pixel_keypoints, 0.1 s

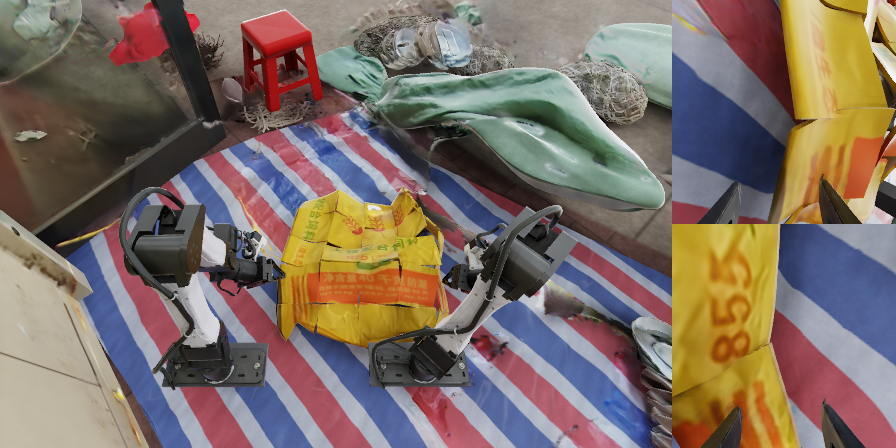R 330 164 1004, -33 21 92, 91 32 25, 50. L -171 148 997, 61 26 75, 79 -31 -54, 49. Camera 1020, 1 -55 -83

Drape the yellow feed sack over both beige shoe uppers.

R647582499606580498628591501 L405567499450572494432582500
